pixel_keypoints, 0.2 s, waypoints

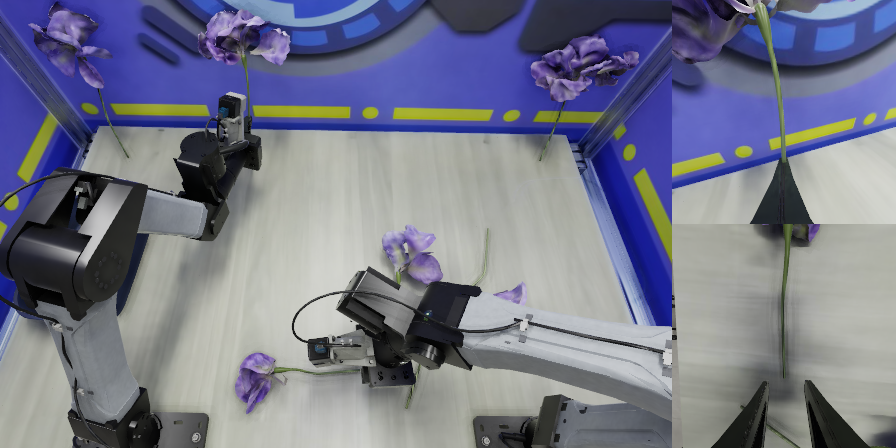R 49 220 624, -29 51 81, -9 -86 51, 37. L -171 -201 768, 23 -80 55, 97 25 -3, 0. Camera 702, 0 -50 -87

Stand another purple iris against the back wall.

R551669476517725481513664481 L390413500418350500409346500
